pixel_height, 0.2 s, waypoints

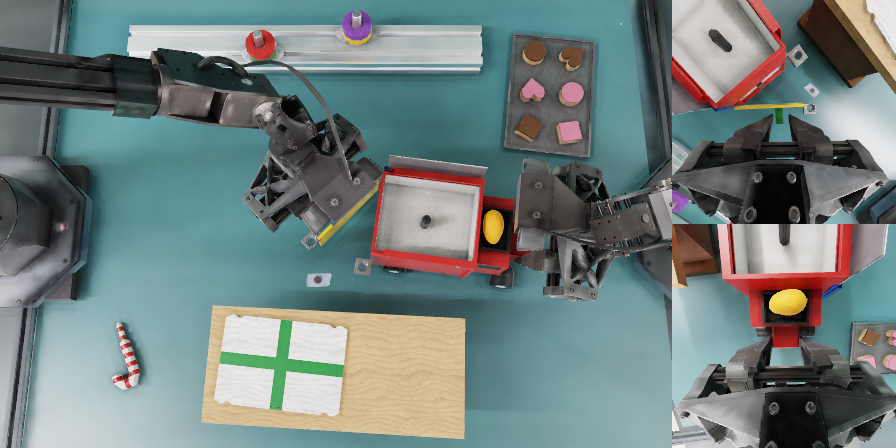R 205 748 148, -41 91 6, 14 0 99, 40. L -40 737 194, 28 91 -30, -73 0 -69, 25. Camera 796, -4 97 23, 100 4 0

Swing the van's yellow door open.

R524243049500500500484 L327205070500499500501
